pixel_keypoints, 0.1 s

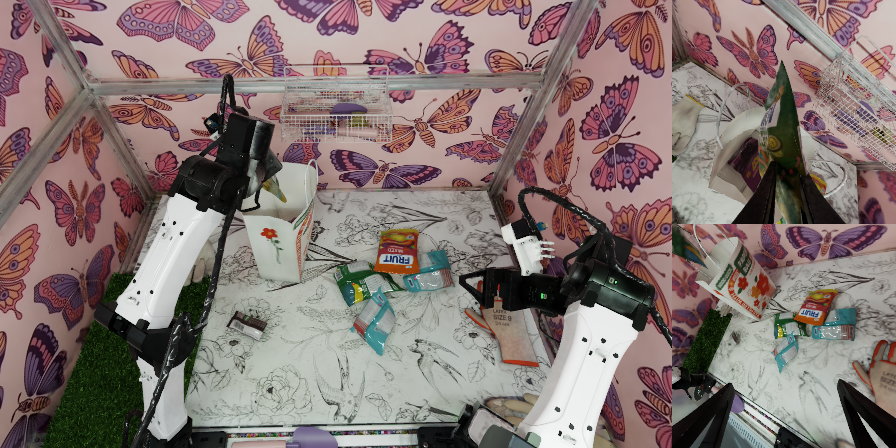R 269 101 667, -53 -7 85, 85 1 53, 94. L -163 -127 750, -6 -31 95, 81 -57 -13, 19. Camera 898, 0 -63 -78

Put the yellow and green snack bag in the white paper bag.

R711604500625585500664579500 L421432571441424569428434565
